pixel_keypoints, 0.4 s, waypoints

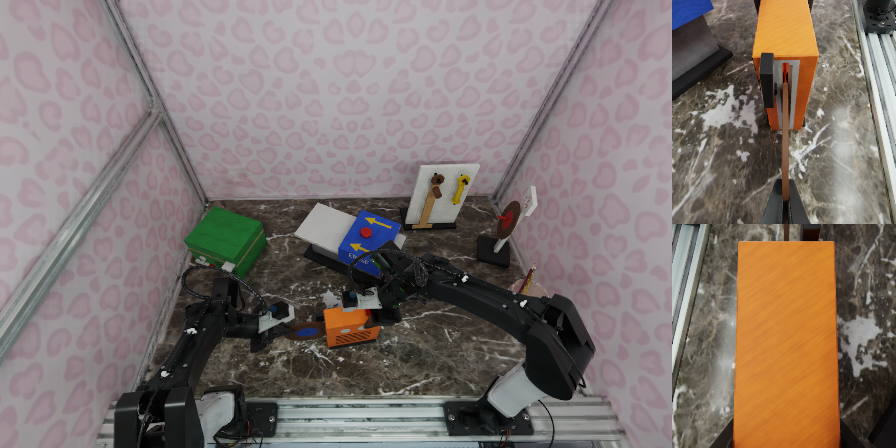R 76 236 795, -50 61 62, -17 -77 62, 50. L -119 269 785, 81 26 53, 15 77 -62, 4. Camera 887, 0 -64 -77

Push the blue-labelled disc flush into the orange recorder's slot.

R558603500531644517528628484 L408653502454663506453654500
